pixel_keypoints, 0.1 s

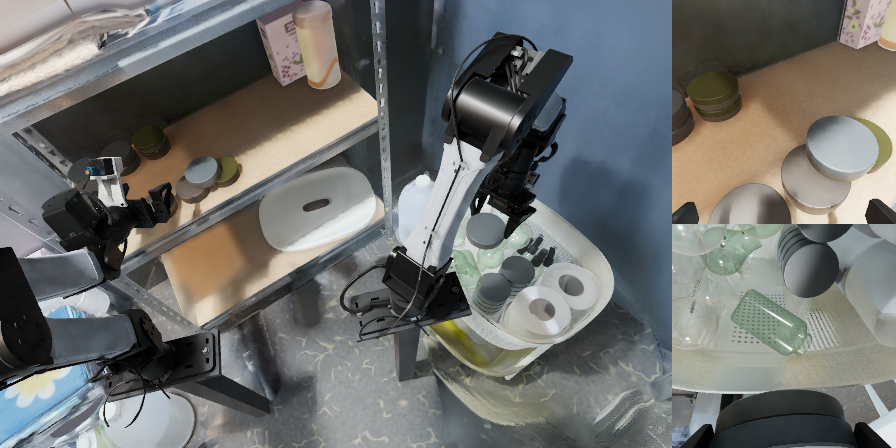R 325 -2 821, -3 75 66, 62 53 -58, 76. L -391 -73 809, 11 -63 77, 99 0 -14, 94. Camera 1046, -14 -52 -84

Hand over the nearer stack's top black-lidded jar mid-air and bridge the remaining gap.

R635393484608460469629480499 L300511458362459465307459474
